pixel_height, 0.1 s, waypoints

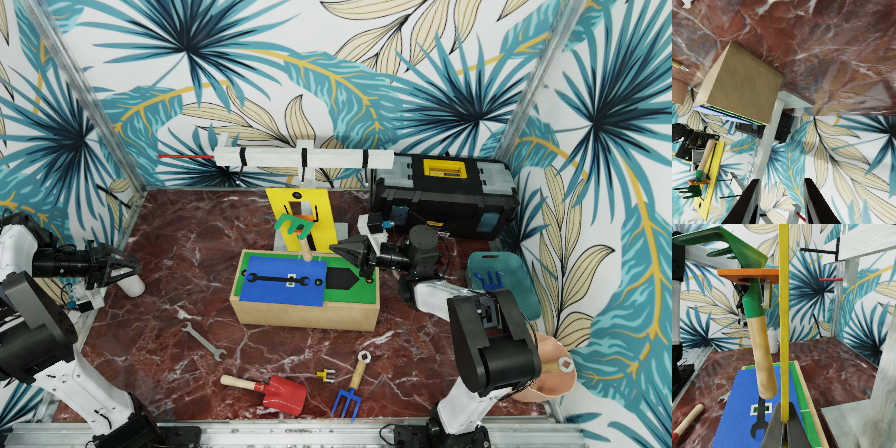R 10 649 452, -99 -4 16, 16 5 99, 4. L -437 696 428, 74 59 33, -57 27 78, 33. Camera 896, 1 78 62, 100 -2 0

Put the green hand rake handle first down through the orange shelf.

R335246235493499499496 L134265200501499500501
